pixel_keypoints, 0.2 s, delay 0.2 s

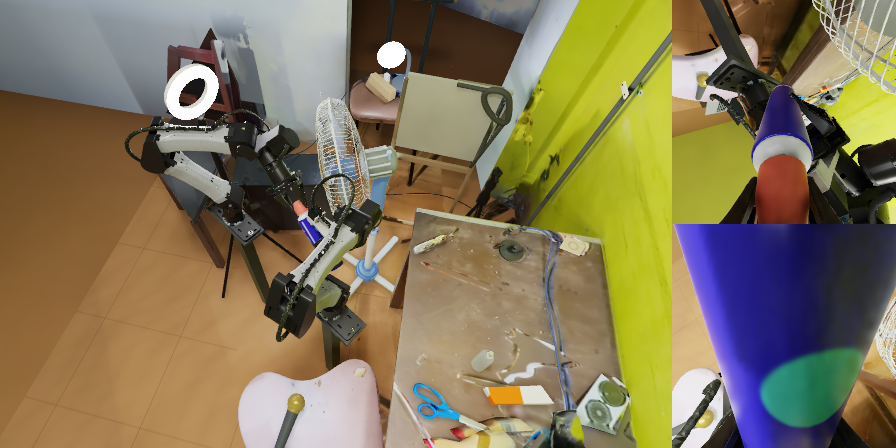R -34 66 1115, -45 20 87, 70 -53 48, 49. L -102 -46 1093, 51 84 17, 85 -47 -23, 34. Camera 1127, 0 -53 -85

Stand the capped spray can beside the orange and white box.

R506516493480523501488515483 L443425509466479515460484507
